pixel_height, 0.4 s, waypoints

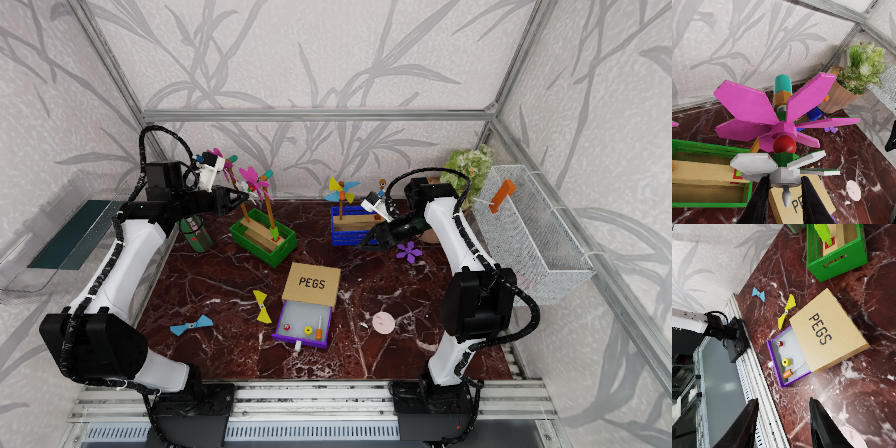R 75 610 443, -81 58 -5, 42 65 64, 37. L -252 531 546, 67 41 62, 74 -40 -54, 20. Camera 878, 0 76 65, 100 0 0

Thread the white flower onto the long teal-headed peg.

R365245269500500500501 L244193349500498500514
